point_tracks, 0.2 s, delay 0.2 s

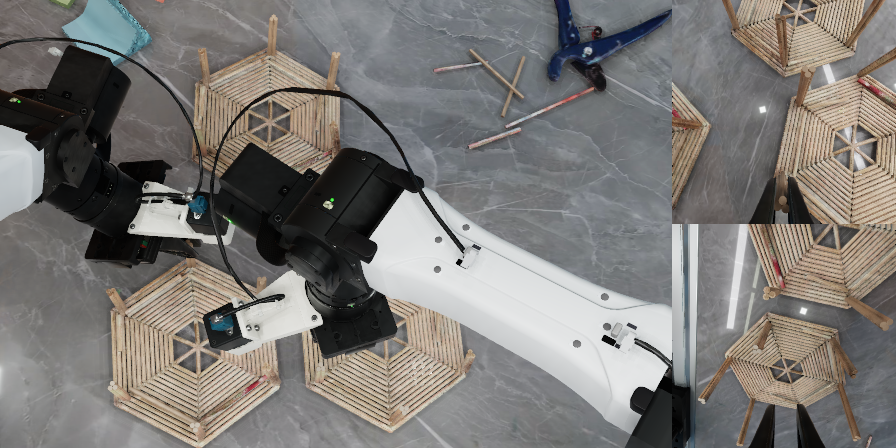R 3 88 765, -2 39 92, -31 -88 37, 17. L -150 22 834, 53 41 74, -24 91 -33, 9. Camera 875, 5 -35 -94
0: (342.9, 275.2, 0.655)
1: (345.0, 337.4, 0.758)
2: (332.5, 300.9, 0.772)
10: (99.2, 193.8, 0.745)
11: (183.1, 259.4, 0.829)
12: (191.8, 232.5, 0.838)

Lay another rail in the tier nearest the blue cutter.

0: (414.9, 223.5, 0.663)
1: (396.4, 284.2, 0.771)
2: (391.6, 246.5, 0.782)
10: (89.6, 186.9, 0.731)
11: (172.1, 265.7, 0.811)
12: (188.4, 216.1, 0.829)
